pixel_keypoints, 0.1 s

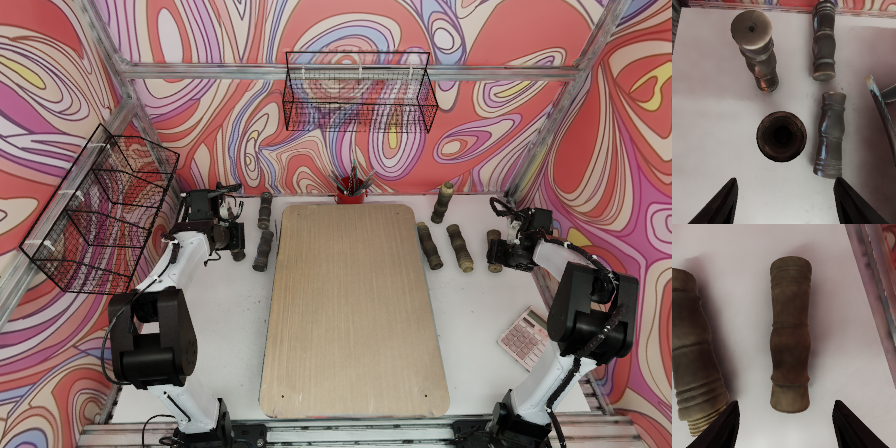R 467 96 990, 5 18 98, 97 23 -9, 67. L -288 36 929, -6 6 100, 100 -7 6, 66. Camera 894, 1 -63 -78

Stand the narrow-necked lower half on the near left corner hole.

R685542504651547502678557504 L380518500407518499377521500
